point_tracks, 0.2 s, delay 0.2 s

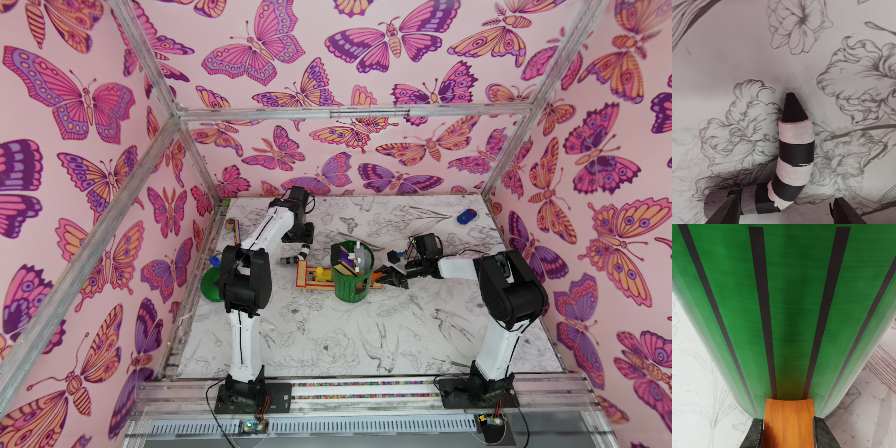R 138 171 916, -93 25 29, -1 -78 62, 28. L -124 57 984, 3 40 92, 100 5 -6, 55. Camera 888, -1 -62 -78
0: (414.8, 268.7, 0.881)
1: (378.9, 282.7, 0.901)
2: (377.3, 269.7, 0.931)
10: (295.1, 227.0, 0.874)
11: (311.2, 240.8, 0.982)
12: (290.4, 239.6, 0.987)

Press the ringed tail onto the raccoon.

0: (415.3, 268.5, 0.882)
1: (378.9, 278.4, 0.910)
2: (378.2, 272.9, 0.923)
10: (295.0, 230.1, 0.894)
11: (312.1, 244.6, 0.997)
12: (291.8, 242.8, 1.006)
